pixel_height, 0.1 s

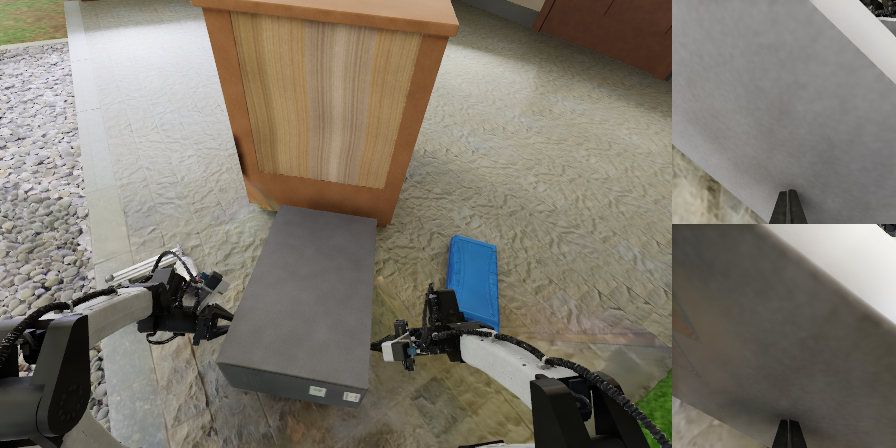R 119 683 209, -94 35 -1, -16 -40 90, 0. L -186 686 255, 94 34 6, 27 -63 -73, 0. Camera 789, 5 77 64, 100 -6 0

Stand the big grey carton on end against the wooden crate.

R369347171489498515500 L235323169483498488500
